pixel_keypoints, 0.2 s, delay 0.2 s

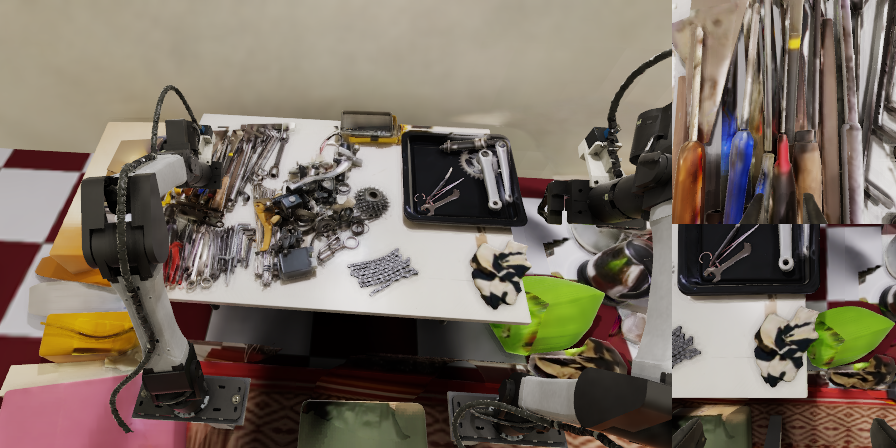R 387 -20 656, 1 10 99, 100 7 -2, 93. L -311 -117 1009, 4 -3 100, 100 8 -3, 22. Camera 842, 1 -54 -84

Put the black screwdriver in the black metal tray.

R785464500 L361435520389443517369441517
